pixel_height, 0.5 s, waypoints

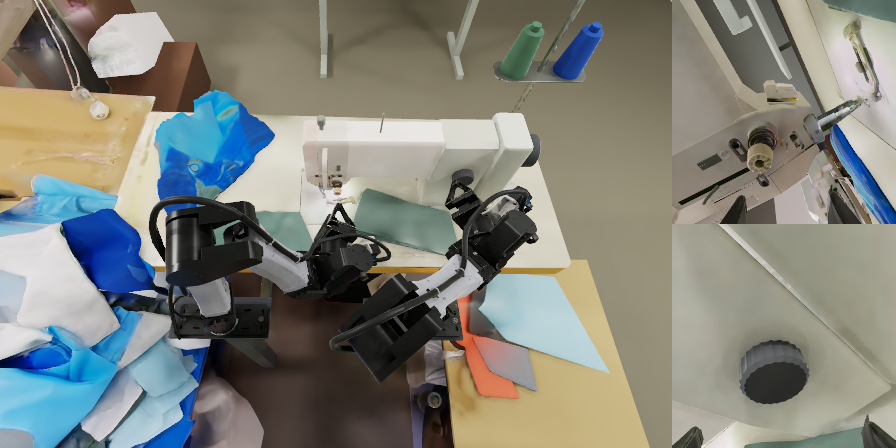R 303 685 441, 1 27 96, 69 70 -20, 87. L 4 728 418, 2 15 99, -44 89 -13, 43. Camera 1077, 1 88 47, 100 -1 0

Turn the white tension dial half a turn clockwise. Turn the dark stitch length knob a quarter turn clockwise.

R468195397501499497501 L336209366503496490501
